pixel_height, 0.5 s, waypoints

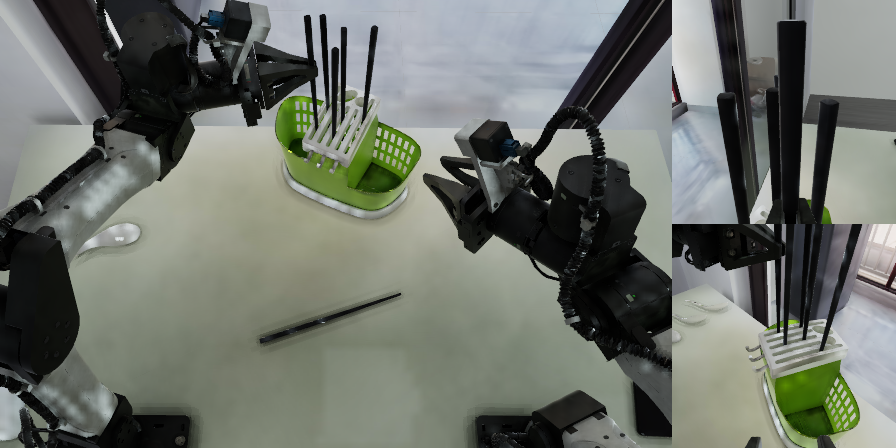R 128 536 306, -65 31 69, 71 -4 70, 28. L -32 520 446, 98 0 20, 20 0 -98, 6. Camera 840, 1 91 41, 100 -1 0

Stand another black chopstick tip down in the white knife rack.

R395216238491472458501 L312096271499500504494
